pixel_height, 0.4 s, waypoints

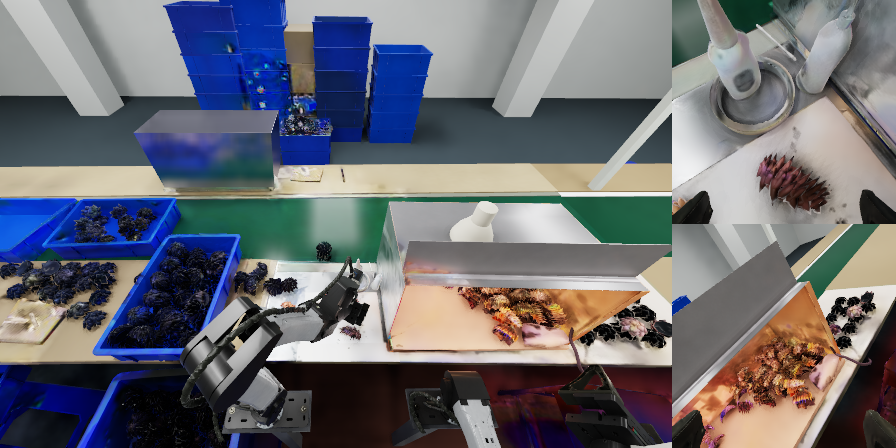R 411 436 81, 67 18 72, 60 44 -66, 93. L 60 744 406, 39 68 62, 85 -1 -53, 89. Camera 805, 1 71 71, 100 -1 0

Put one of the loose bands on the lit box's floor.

R620401369 L355304019504507499500
